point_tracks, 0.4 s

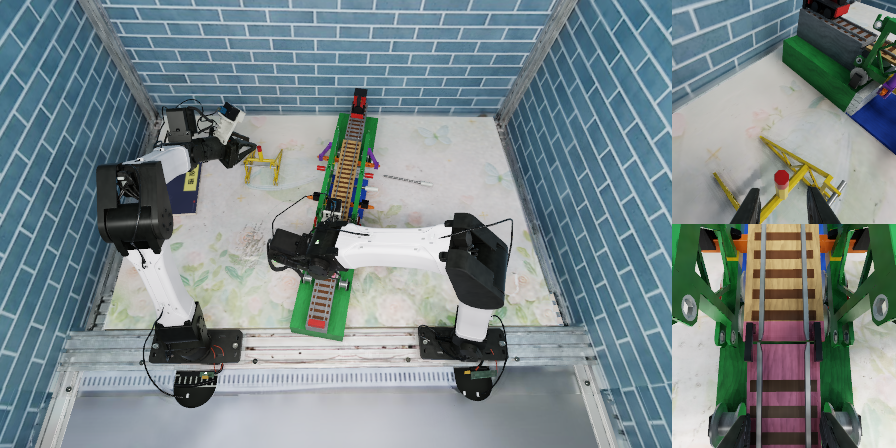R -12 51 859, 8 -13 99, 98 16 -6, 43. L -235 -214 978, 68 -26 69, 66 63 -41, 30. Camera 890, 2 -49 -87
0: (325.3, 257.0, 0.740)
1: (317.8, 243.6, 0.861)
2: (344.3, 248.2, 0.857)
10: (207.2, 149.3, 0.895)
11: (253.8, 149.0, 0.968)
12: (243.2, 138.9, 0.988)

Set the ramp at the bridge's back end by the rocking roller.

0: (326.6, 253.7, 0.742)
1: (327.5, 242.4, 0.861)
2: (335.8, 243.8, 0.860)
10: (207.2, 149.3, 0.895)
11: (253.8, 149.0, 0.967)
12: (243.1, 138.9, 0.988)
